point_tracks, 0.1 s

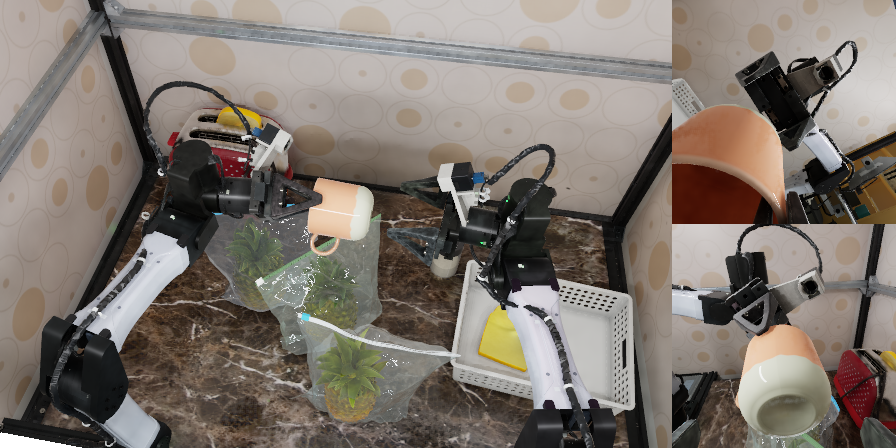R 105 -21 953, -96 -20 17, 27 -74 61, 92. L -35 -37 958, 99 7 -8, -7 -12 -99, 8. Camera 1168, 1 -62 -79
0: (482.6, 226.5, 0.932)
1: (396.6, 238.2, 0.918)
2: (411.1, 184.8, 0.987)
10: (237.1, 195.1, 0.967)
11: (312.4, 198.4, 0.944)
12: (314.4, 201.3, 0.972)

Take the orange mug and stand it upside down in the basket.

0: (481.8, 226.1, 0.932)
1: (395.6, 237.8, 0.918)
2: (410.6, 183.7, 0.987)
10: (240.8, 187.2, 0.950)
11: (316.7, 191.6, 0.923)
12: (319.0, 192.4, 0.943)
